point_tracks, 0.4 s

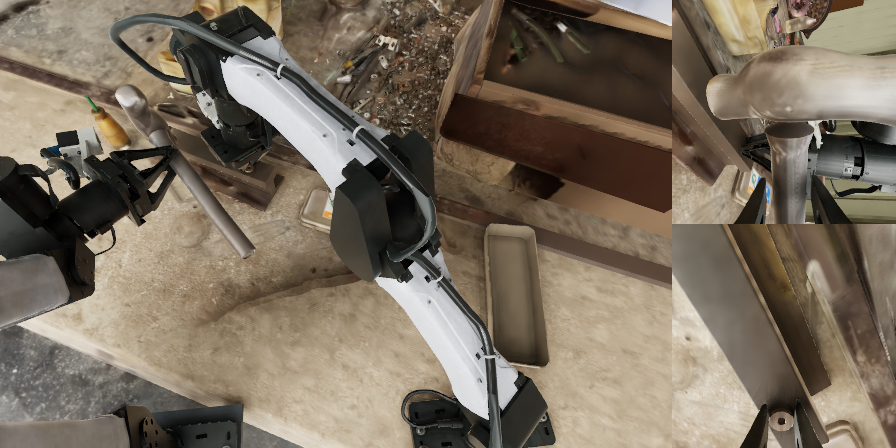R -155 -106 592, -17 33 93, 74 -58 34, 17. L -241 -91 499, 59 -64 50, 25 -45 -86, 29. Camera 562, 4 -46 -89
0: (239.4, 119.3, 0.480)
1: (236.9, 167.5, 0.586)
2: (254.7, 156.5, 0.598)
10: (91.1, 212.1, 0.439)
11: (166.3, 150.0, 0.478)
12: (172.0, 170.6, 0.520)

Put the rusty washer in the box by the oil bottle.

0: (240.0, 105.9, 0.452)
1: (238.9, 152.8, 0.561)
2: (249.1, 146.7, 0.568)
10: (91.2, 212.2, 0.439)
11: (168.1, 156.6, 0.491)
12: (170.4, 164.9, 0.508)
